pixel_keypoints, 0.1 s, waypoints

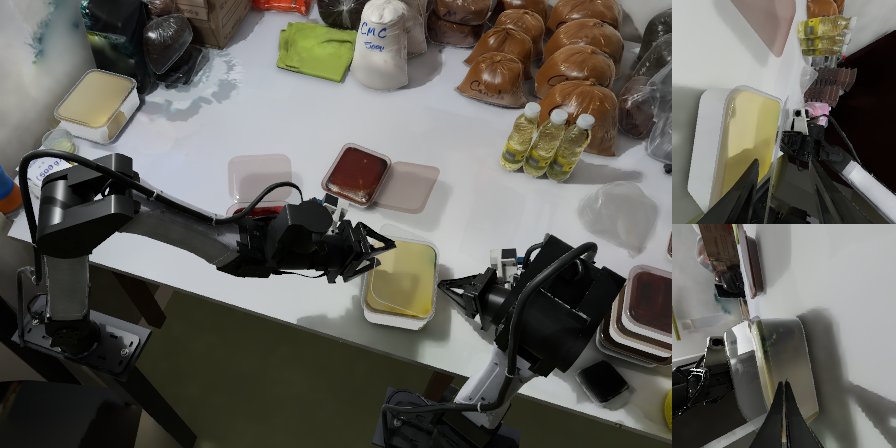R 195 110 1009, -74 -22 64, 32 72 61, 0. L 77 50 969, 87 3 48, 41 -60 -69, 49. Camera 959, 1 -54 -84

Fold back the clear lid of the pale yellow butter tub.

R671623500608586499610597500 L491543492562525494540562497
